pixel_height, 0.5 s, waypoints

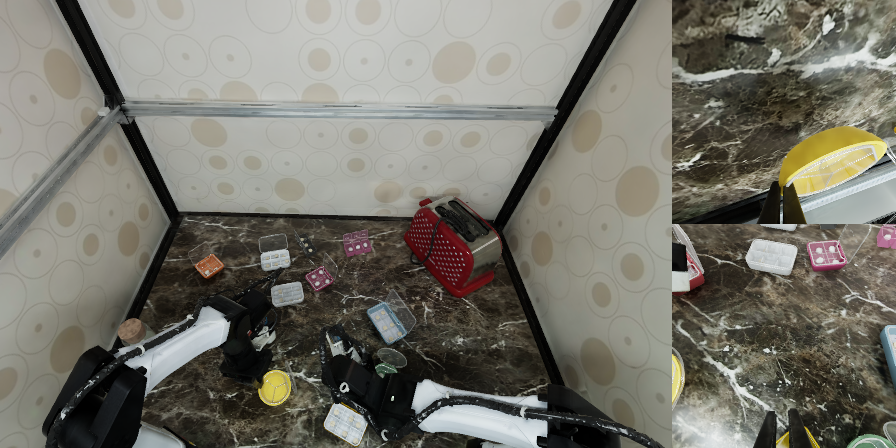R 13 779 288, -34 67 65, 89 0 46, 10. L -170 834 258, 20 95 -25, 94 -26 -22, 3. Camera 900, 1 74 67, 100 -1 0

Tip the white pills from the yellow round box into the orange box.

R339362115499500498500 L263398045483496503497
